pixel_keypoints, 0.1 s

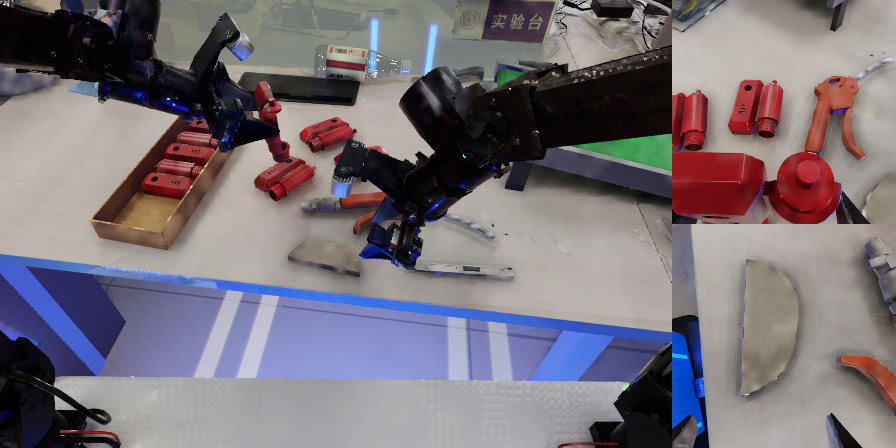R 51 16 567, -50 47 73, 27 -71 65, 63. L -96 -143 592, 80 12 58, 36 67 -64, 67. Camera 491, -2 -69 -73

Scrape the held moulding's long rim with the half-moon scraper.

R584436487511545488532472493 L337300500433353523424326479
